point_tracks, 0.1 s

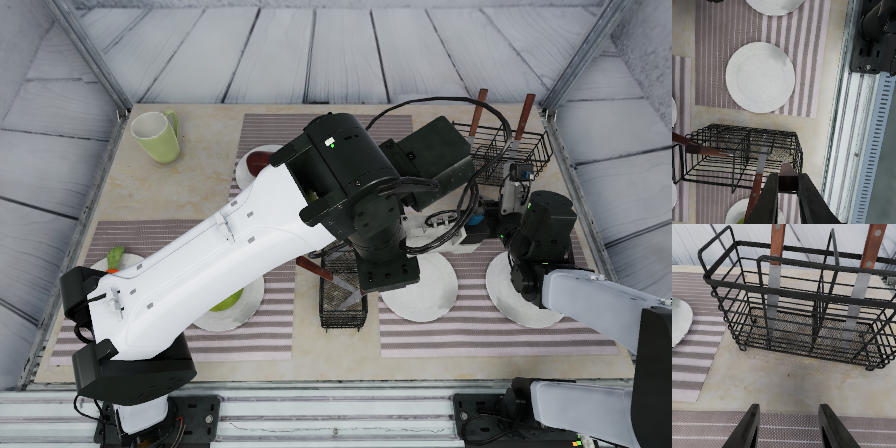R 314 -49 724, -1 -56 83, 100 -2 0, 40. L 77 57 480, 29 42 86, 11 88 -47, 16. Camera 712, 0 -47 -88
0: (517.1, 234.4, 0.625)
1: (476.5, 200.0, 0.724)
2: (506.1, 199.4, 0.724)
10: (375.7, 230.3, 0.377)
11: (396.0, 279.3, 0.472)
12: (391.0, 254.5, 0.488)

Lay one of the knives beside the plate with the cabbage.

0: (520.6, 228.2, 0.609)
1: (470.6, 196.8, 0.705)
2: (499.3, 192.0, 0.710)
10: (341.5, 214.5, 0.333)
11: (386.1, 263.7, 0.426)
12: (379.6, 240.4, 0.440)
